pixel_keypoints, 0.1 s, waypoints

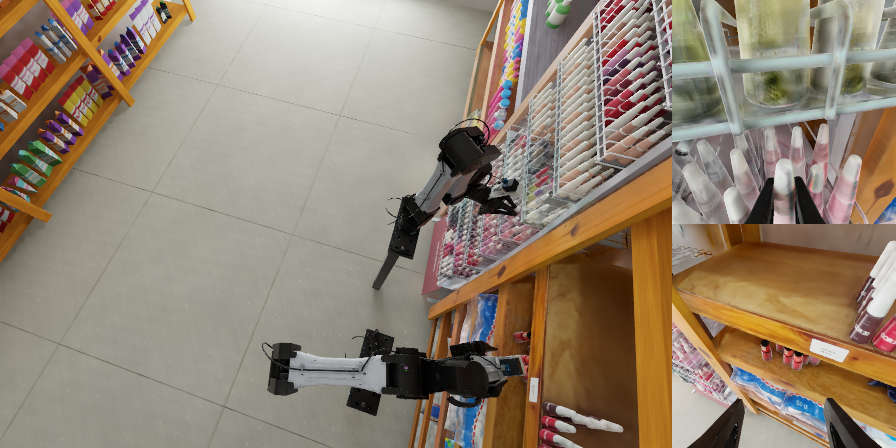R 348 306 704, 90 6 43, 13 91 -39, 59. L 550 -40 1006, 87 48 -6, -48 82 -33, 16. Camera 1019, 0 -39 -92

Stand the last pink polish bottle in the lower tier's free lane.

R619720499654678501666742498 L642455507675485509677477504
